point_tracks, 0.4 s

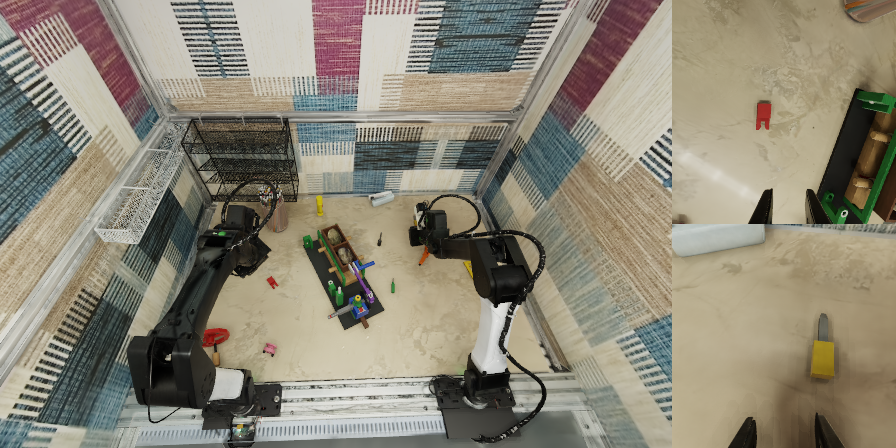R 301 26 1072, -11 -18 98, 99 -14 9, 36. L -223 105 815, 3 27 96, 68 -71 18, 20. Camera 889, 0 -63 -78
0: (429.2, 238.0, 0.955)
1: (408.3, 231.9, 1.070)
2: (422.5, 229.8, 1.075)
10: (243.9, 253.4, 0.700)
11: (263.5, 255.5, 0.819)
12: (253.3, 265.7, 0.812)

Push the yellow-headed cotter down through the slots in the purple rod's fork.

0: (431.7, 236.4, 0.957)
1: (413.2, 226.9, 1.073)
2: (428.2, 226.5, 1.073)
10: (243.9, 253.5, 0.700)
11: (263.5, 255.4, 0.819)
12: (253.3, 265.8, 0.812)
